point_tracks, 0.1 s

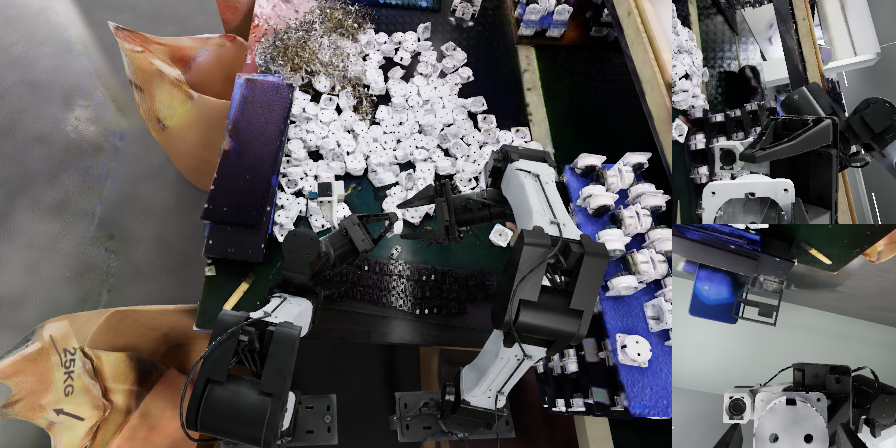R 125 -5 787, -91 17 37, 9 97 -24, 53. L 95 -8 767, 86 -46 20, 9 -25 -96, 8. Camera 982, 0 -43 -90
0: (474.5, 208.6, 0.743)
1: (403.2, 201.5, 0.796)
2: (408.3, 241.0, 0.779)
10: (331.0, 251.9, 0.742)
11: (392.3, 217.3, 0.753)
12: (388.9, 221.5, 0.780)

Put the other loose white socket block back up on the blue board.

0: (470.8, 209.5, 0.740)
1: (399.6, 201.7, 0.794)
2: (404.4, 241.7, 0.777)
10: (331.0, 251.9, 0.742)
11: (392.0, 217.7, 0.755)
12: (389.1, 221.2, 0.778)
